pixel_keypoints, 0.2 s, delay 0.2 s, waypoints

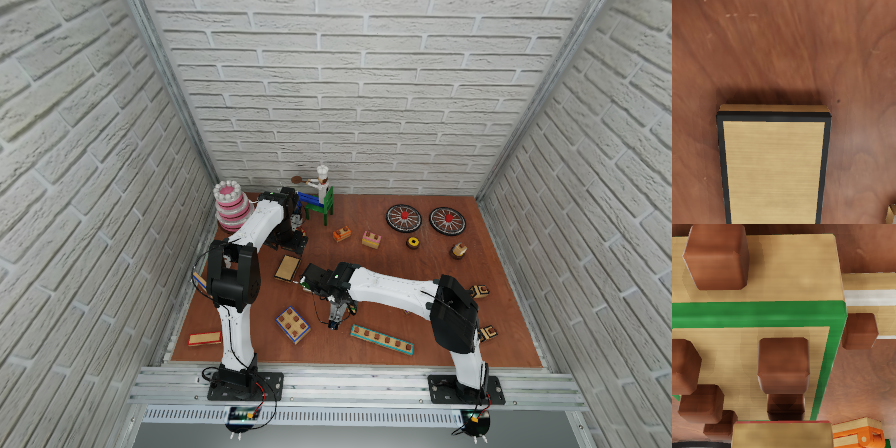R 32 197 864, 15 13 98, -95 -24 18, 30. L -162 90 937, -1 61 79, 96 24 -17, 85. Camera 889, 1 -62 -79

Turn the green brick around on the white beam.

R504600502513596505507593498 L448508501469546500438534501
